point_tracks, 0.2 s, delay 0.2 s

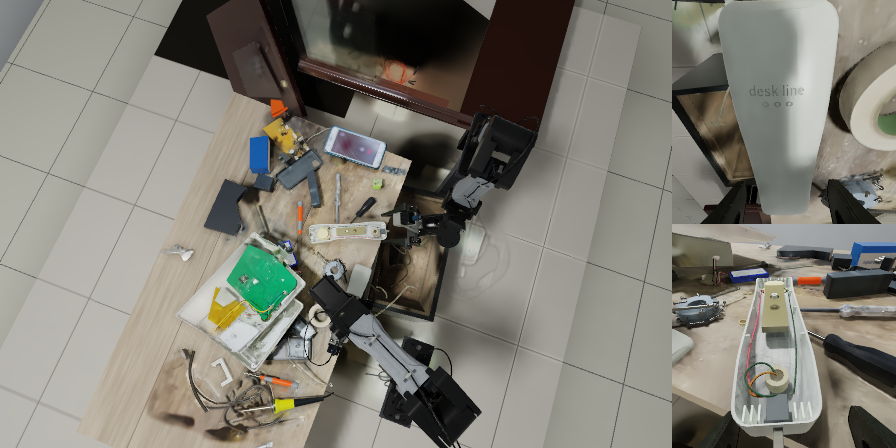R 136 11 1168, -95 7 30, -1 -98 20, 71. L 36 206 1097, 6 4 100, -94 -34 7, 57. Camera 1153, -1 -23 -97
0: (430.4, 225.1, 1.133)
1: (386.3, 244.3, 1.159)
2: (385.3, 211.8, 1.177)
10: (348.5, 311.8, 0.977)
11: (335.9, 298.7, 1.099)
12: (363.9, 309.2, 1.094)

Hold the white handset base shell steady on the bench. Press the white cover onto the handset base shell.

0: (429.8, 227.0, 1.130)
1: (386.3, 247.5, 1.156)
2: (384.3, 215.2, 1.175)
10: (348.1, 312.3, 0.982)
11: (336.5, 300.0, 1.105)
12: (364.0, 310.3, 1.098)
